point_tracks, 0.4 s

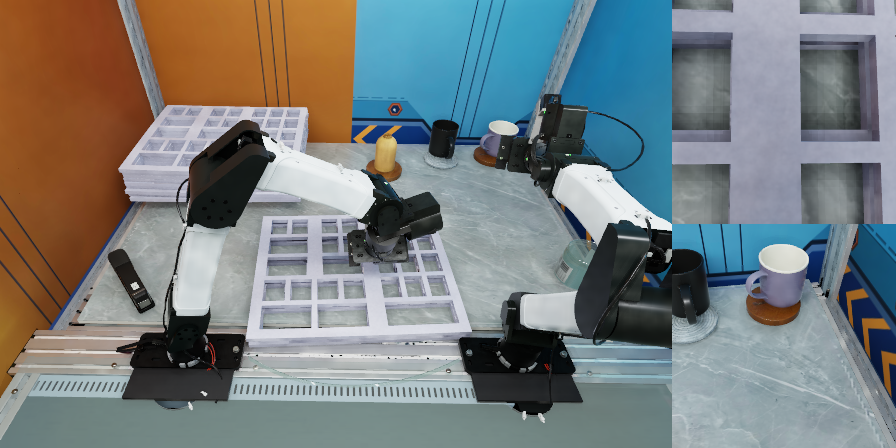R 405 -152 824, 24 -30 92, 97 14 -20, 93. L 83 65 839, 1 30 95, 100 -7 1, 70. Camera 676, 1 -74 -67
0: (543.2, 160.2, 0.713)
1: (500.6, 148.7, 0.836)
2: (558.2, 154.1, 0.812)
10: (380.3, 240.1, 0.724)
11: (396.0, 253.1, 0.839)
12: (353.8, 256.2, 0.838)

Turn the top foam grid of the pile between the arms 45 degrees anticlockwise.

0: (543.3, 160.3, 0.713)
1: (500.6, 148.6, 0.835)
2: (558.2, 154.1, 0.812)
10: (379.2, 252.8, 0.742)
11: (388.9, 263.6, 0.859)
12: (352.4, 264.5, 0.855)
